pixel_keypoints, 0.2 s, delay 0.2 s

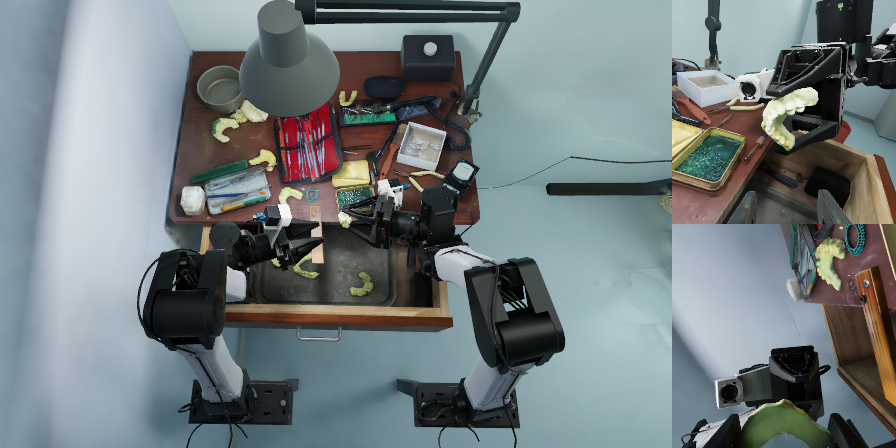R 28 -13 856, -97 -14 22, 9 61 79, 54. L -42 18 862, 96 -27 12, 29 80 -53, 38. Camera 916, -1 -33 -94

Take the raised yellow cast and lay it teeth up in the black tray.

R569506497510487513512502476 L424532490483520492476490486
